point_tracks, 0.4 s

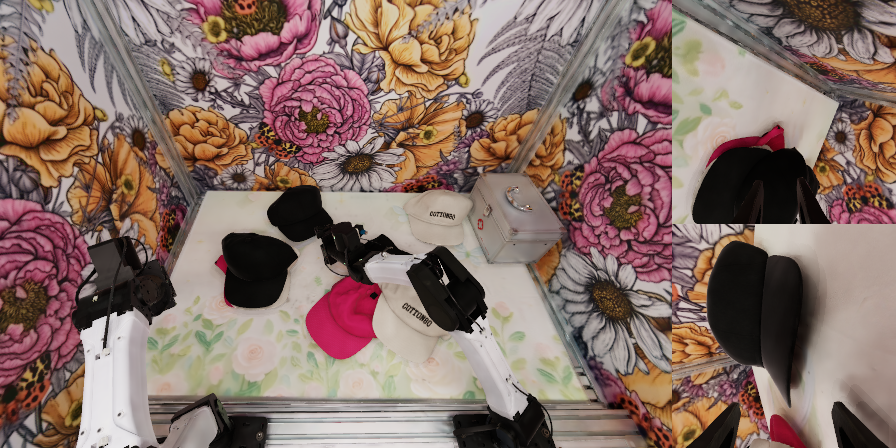R -49 44 938, -53 -28 80, 24 85 46, 66. L -388 132 653, -30 6 95, -36 -93 -5, 26. Camera 795, 0 -64 -76
0: (341.1, 251.0, 0.842)
1: (317.0, 226.2, 0.919)
2: (324.2, 248.7, 0.958)
10: (143.6, 292.1, 0.538)
11: (156.9, 274.0, 0.651)
12: (165.0, 293.2, 0.654)

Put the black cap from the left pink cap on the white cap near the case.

0: (336.6, 246.5, 0.859)
1: (313.7, 221.9, 0.935)
2: (320.6, 244.4, 0.975)
10: (143.5, 292.0, 0.538)
11: (156.8, 273.9, 0.651)
12: (165.0, 293.2, 0.654)
